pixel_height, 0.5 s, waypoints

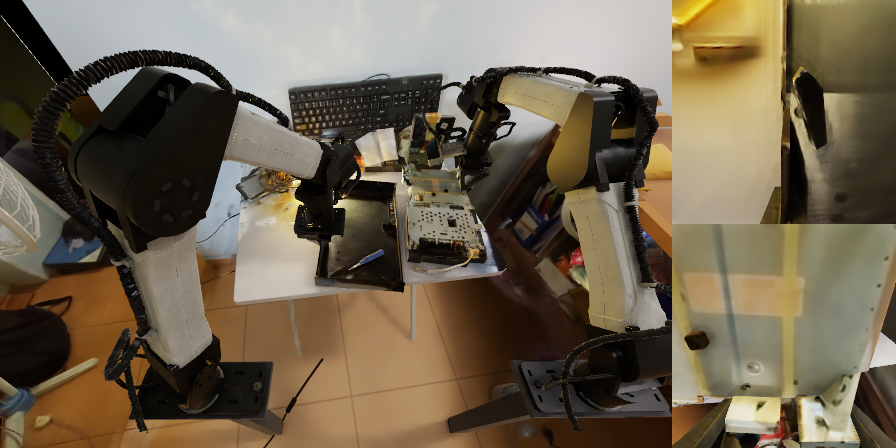R 333 476 574, 0 100 1, 10 -1 99, 69. L -37 506 384, 0 100 9, 100 0 -8, 3. Camera 529, -1 76 65, 100 1 0

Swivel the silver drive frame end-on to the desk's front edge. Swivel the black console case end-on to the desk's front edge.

R457175059498483499494 L330237025504482501497
